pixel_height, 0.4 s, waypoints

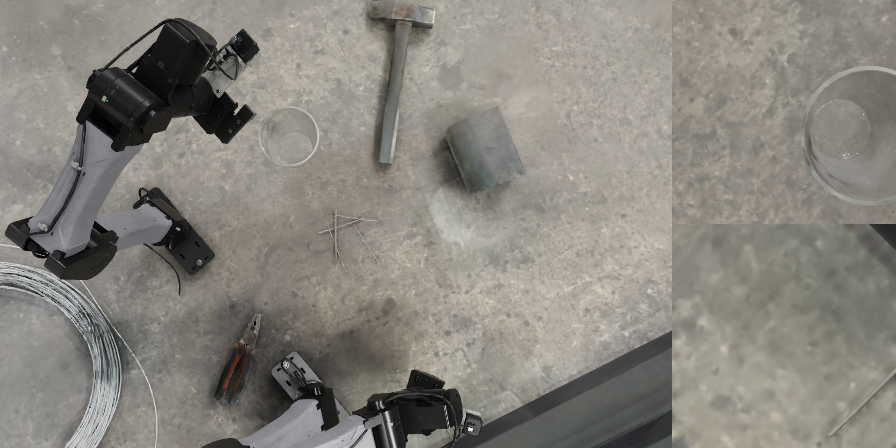R 197 1040 -291, 52 84 -12, -27 3 -96, 5. L -170 822 250, 34 89 30, 65 0 -76, 92. Camera 1134, 0 100 5, 100 0 0

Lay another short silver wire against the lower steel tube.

R424371104496437503499 L231094313
